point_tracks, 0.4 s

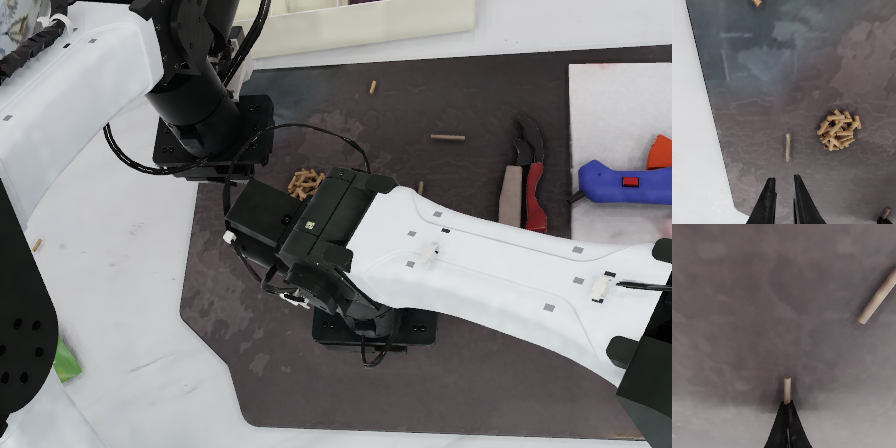R 49 100 726, 18 39 90, 98 1 -20, 2. L -94 -50 764, 19 38 90, 98 -1 -20, 13. Camera 719, -18 -39 -90
0: (370.3, 292.0, 0.617)
1: (376.7, 331.5, 0.728)
2: (400.6, 332.4, 0.724)
10: (197.1, 109.8, 0.655)
11: (256.2, 172.8, 0.761)
12: (224.1, 173.5, 0.767)

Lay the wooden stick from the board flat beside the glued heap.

0: (377.0, 267.6, 0.574)
1: (383.3, 314.8, 0.684)
2: (405.9, 311.8, 0.682)
10: (197.4, 110.4, 0.649)
11: (265.6, 173.0, 0.751)
12: (234.4, 174.7, 0.759)
